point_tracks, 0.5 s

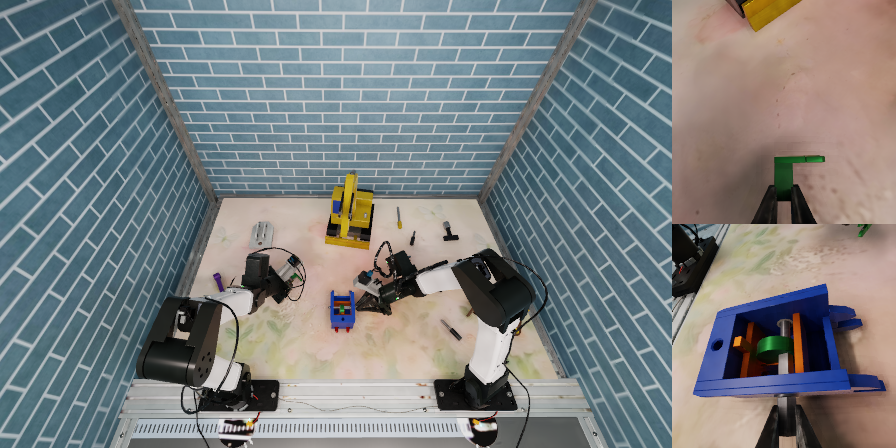R 74 258 882, -84 47 28, -2 -55 84, 13. L -152 183 925, 40 1 92, 70 64 -31, 11. Camera 874, 1 -64 -77
0: (394.1, 291.4, 0.848)
1: (360.2, 310.9, 0.868)
2: (359.2, 302.6, 0.896)
10: (266.8, 287.0, 0.815)
11: (292.6, 283.1, 0.920)
12: (286.5, 276.5, 0.930)

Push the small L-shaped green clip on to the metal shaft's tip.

0: (394.5, 292.1, 0.849)
1: (360.7, 310.0, 0.877)
2: (360.2, 304.9, 0.894)
10: (277.4, 285.2, 0.819)
11: (306.3, 289.1, 0.908)
12: (304.7, 283.3, 0.917)
